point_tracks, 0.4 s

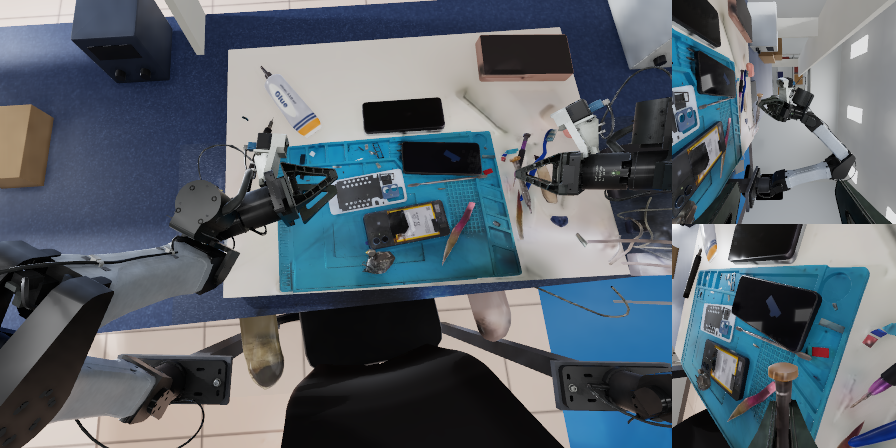R 345 -93 564, -70 -9 71, 71 -19 68, 10. L -10 -63 482, 94 -33 6, -1 -21 -98, 68. Camera 608, -1 -22 -98
0: (610.6, 171.6, 0.479)
1: (521.1, 174.2, 0.554)
2: (525.8, 172.8, 0.574)
10: (256.8, 209.2, 0.475)
11: (328.7, 173.6, 0.439)
12: (330.5, 192.8, 0.525)

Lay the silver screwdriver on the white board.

0: (590.8, 178.3, 0.469)
1: (503.4, 170.1, 0.509)
2: (502.5, 172.1, 0.527)
10: (256.8, 209.3, 0.474)
11: (328.8, 173.8, 0.439)
12: (330.5, 192.8, 0.525)
